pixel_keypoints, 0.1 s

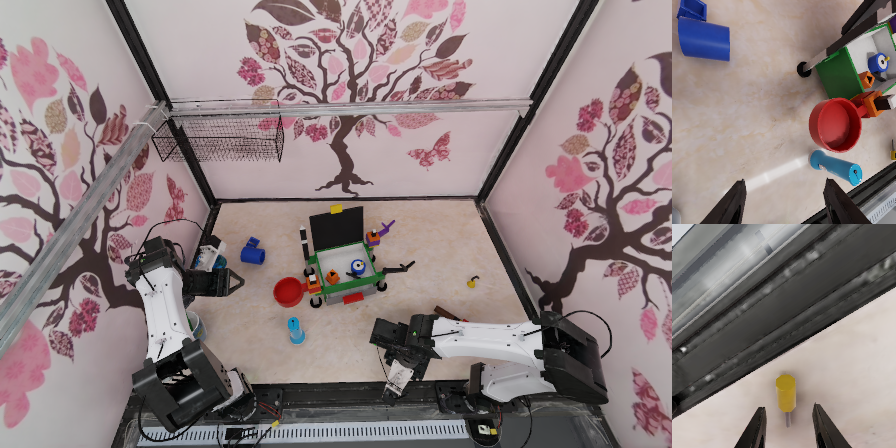R 179 387 780, 0 64 76, -85 -40 34, 36. L -280 157 763, 46 19 87, 89 -10 -45, 55. Camera 888, -1 -64 -77

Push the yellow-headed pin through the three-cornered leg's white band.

R572694520575724515553704519 L356587500405587502387587498
